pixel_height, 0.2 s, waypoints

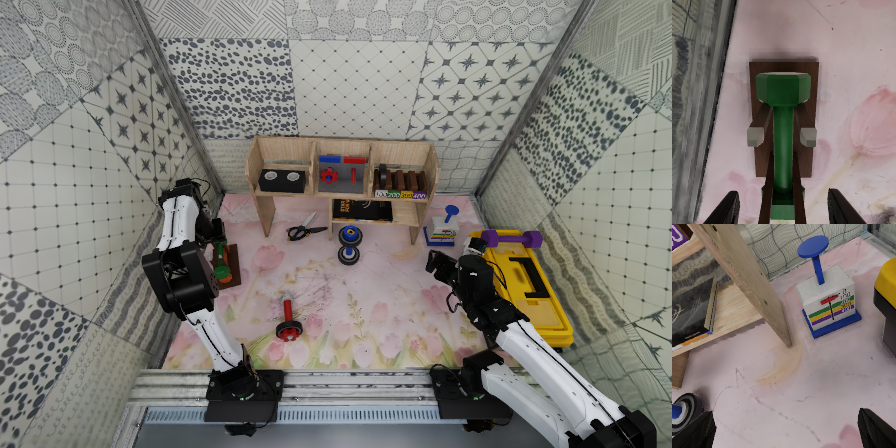R 331 691 418, 2 48 88, 90 37 -23, 91. L -386 734 500, -5 99 13, 95 1 30, 56. Camera 881, 1 78 62, 100 -1 0

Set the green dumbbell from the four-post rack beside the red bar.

L213243146500500500499
